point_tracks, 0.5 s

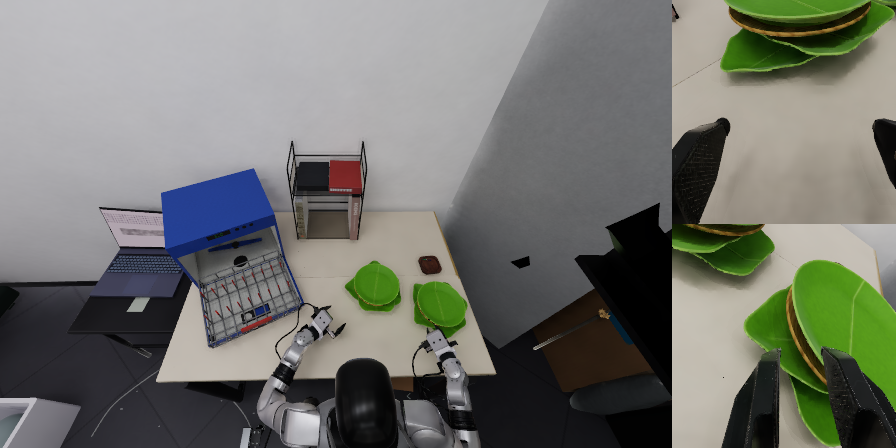R 342 374 932, -10 -45 89, 84 -51 -16, 24. L 0 352 1000, 70 -28 66, 66 62 -43, 82. Camera 1051, 1 -65 -76
0: (448.6, 359.8, 0.826)
1: (426.7, 332.0, 0.936)
2: (437.8, 326.4, 0.929)
10: (312.3, 333.8, 0.921)
11: (345.1, 326.7, 0.978)
12: (327.5, 306.2, 1.022)

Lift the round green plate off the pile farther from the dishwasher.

0: (465.2, 361.8, 0.807)
1: (446.2, 335.5, 0.925)
2: (453.4, 327.1, 0.908)
10: (312.0, 333.5, 0.920)
11: (344.8, 326.3, 0.977)
12: (327.1, 305.8, 1.021)
